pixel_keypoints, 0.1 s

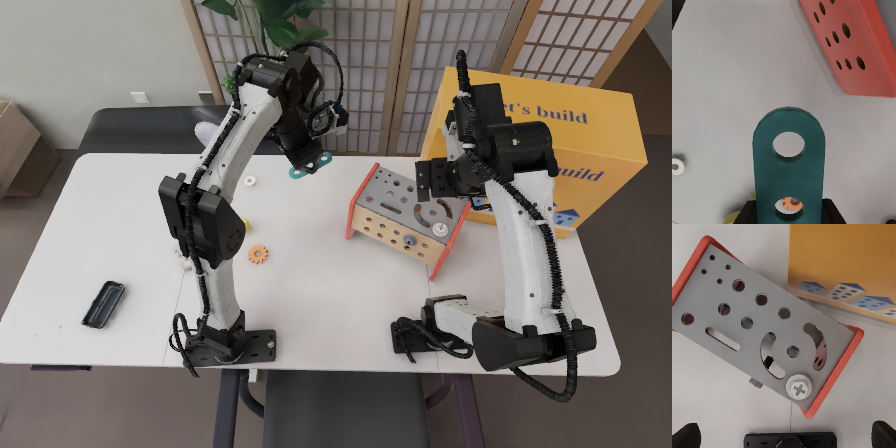R 205 -68 690, -1 9 100, 100 -5 1, 94. L -60 -131 809, 21 40 89, 52 72 -45, 34. Camera 862, -1 -51 -86

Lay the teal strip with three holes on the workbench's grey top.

R634422500 L492362500505416513500408493
